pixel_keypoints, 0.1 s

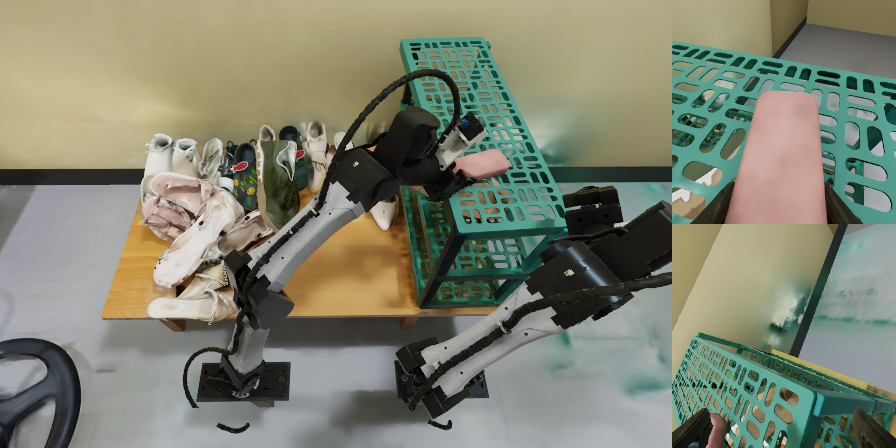R 409 -9 589, 48 -40 78, 37 90 23, 93. L 237 -102 699, 84 -7 53, 37 79 -48, 53. Camera 953, 1 -53 -85

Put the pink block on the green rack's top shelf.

R762544500 L578420500640456485609392515
